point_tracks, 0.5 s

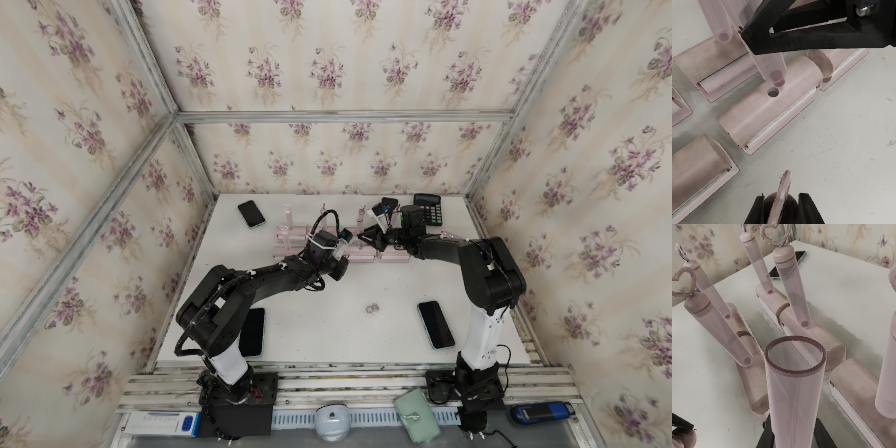R 89 37 940, -87 -3 50, 45 -46 76, 19. L 26 118 901, 51 2 86, 74 50 -45, 20. Camera 875, 1 -63 -77
0: (396.4, 236.7, 0.880)
1: (359.8, 237.7, 0.925)
2: (364.2, 232.1, 0.955)
10: (324.1, 264.1, 0.797)
11: (348.7, 263.5, 0.892)
12: (339.5, 256.7, 0.910)

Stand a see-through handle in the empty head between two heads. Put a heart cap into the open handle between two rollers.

0: (394.5, 240.0, 0.895)
1: (359.1, 240.8, 0.943)
2: (362.8, 236.1, 0.969)
10: (324.1, 264.1, 0.797)
11: (348.1, 263.1, 0.893)
12: (340.1, 257.2, 0.908)
